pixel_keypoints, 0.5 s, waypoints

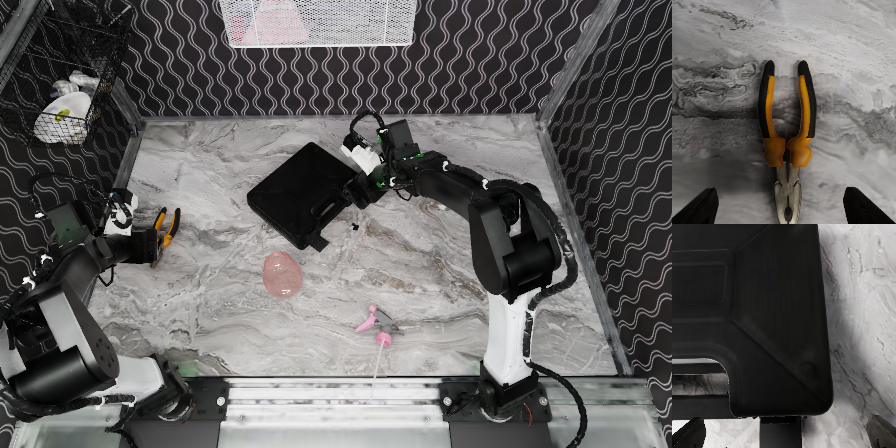R 57 -98 950, -46 2 89, 68 -63 37, 93. L -423 33 889, 6 -14 99, 100 4 -6, 75. Camera 852, -2 -51 -86

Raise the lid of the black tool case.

R546431529503459527531420523 L275540500331524500287521500
